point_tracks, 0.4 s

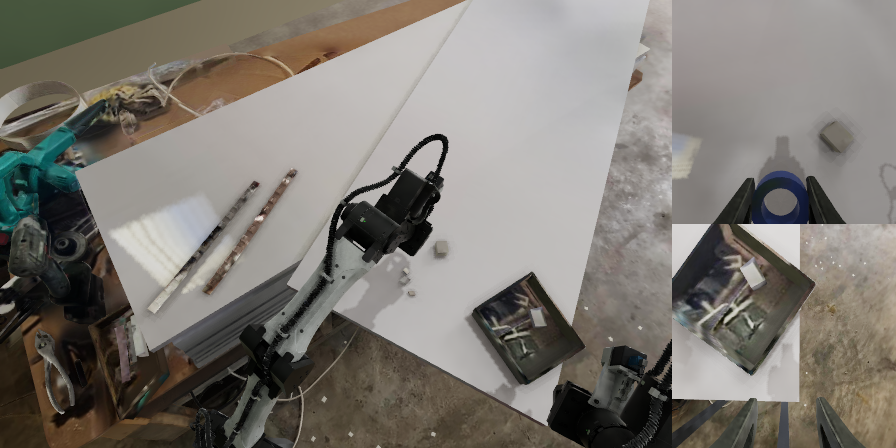R 370 273 587, 24 2 97, 88 41 -23, 42. L 154 4 770, 42 -2 91, 75 58 -33, 36. Camera 970, 0 -50 -86
0: (609.6, 440.9, 0.470)
1: (553.7, 389.1, 0.594)
2: (594.7, 409.8, 0.580)
10: (394.8, 227.3, 0.662)
11: (422.5, 233.9, 0.761)
12: (400.1, 218.0, 0.780)

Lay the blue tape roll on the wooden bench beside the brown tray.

0: (609.7, 441.0, 0.470)
1: (553.5, 389.0, 0.594)
2: (594.8, 409.8, 0.579)
10: (379.6, 231.5, 0.662)
11: (407.0, 237.8, 0.764)
12: (387.0, 223.5, 0.781)
